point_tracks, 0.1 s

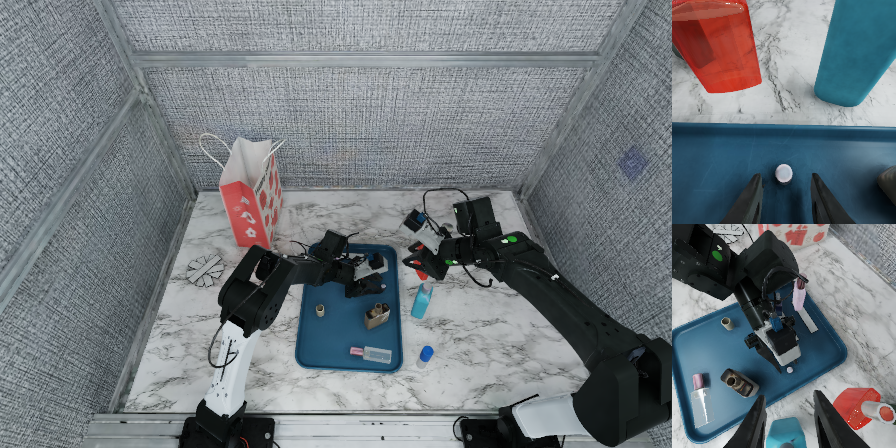R 171 72 803, -62 14 77, 51 -68 53, 34. L 117 169 977, 87 32 37, -2 78 -63, 36. Camera 896, -1 -63 -78
0: (457.5, 251.5, 0.711)
1: (406.1, 264.4, 0.789)
2: (415.3, 247.2, 0.818)
10: (340.9, 272.9, 0.932)
11: (378.7, 293.8, 0.960)
12: (377.6, 276.0, 0.995)

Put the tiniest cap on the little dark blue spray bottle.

0: (457.5, 251.5, 0.711)
1: (406.1, 264.4, 0.789)
2: (415.4, 247.2, 0.818)
10: (343.5, 273.5, 0.935)
11: (381.3, 293.6, 0.963)
12: (379.9, 276.0, 0.998)
